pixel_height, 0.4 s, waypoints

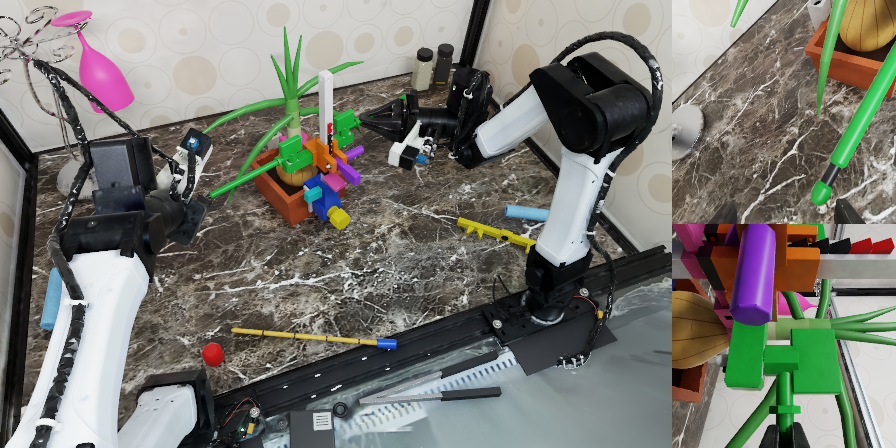R 56 537 676, -100 -1 5, 1 -100 -1, 9. L -233 513 459, -2 62 79, 88 39 -29, 54. Camera 730, 0 78 62, 100 0 0

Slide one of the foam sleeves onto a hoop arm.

R367120194500500500491 L151224182491486491499
